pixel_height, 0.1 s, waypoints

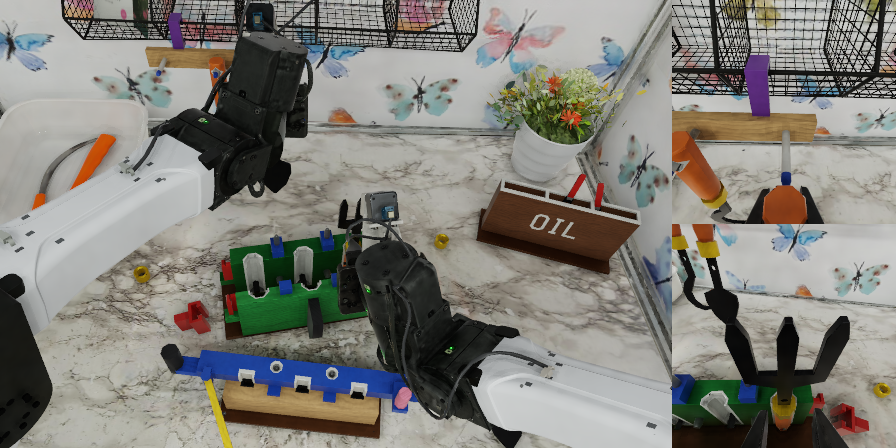R 70 538 364, -18 40 90, 98 0 19, 31. L -60 435 539, -1 37 93, 100 -1 2, 20. Camera 698, 5 80 60, 100 -6 0

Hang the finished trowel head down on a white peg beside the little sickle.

R364247159500500501501 L271088262500499500480
